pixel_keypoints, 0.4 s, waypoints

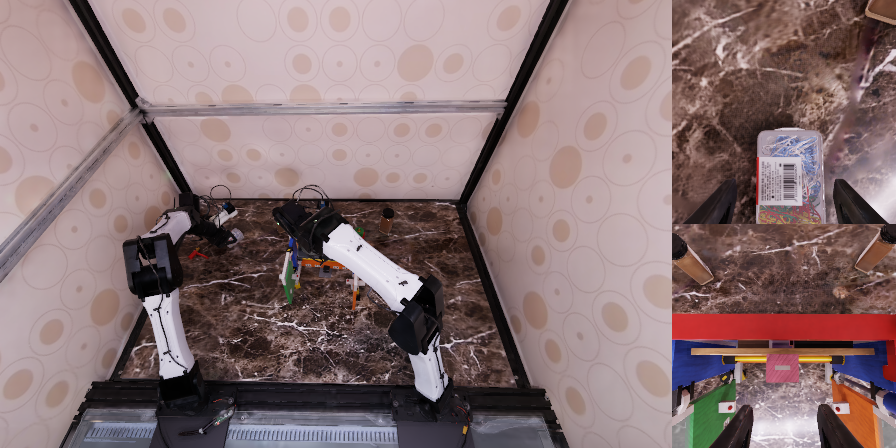R -37 66 793, 6 15 99, 99 8 -8, 45. L -405 41 1076, 36 23 90, 74 53 -43, 70. Camera 885, -1 -64 -77

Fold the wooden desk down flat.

R480529512473535510499539509 L371510518403531512388510518
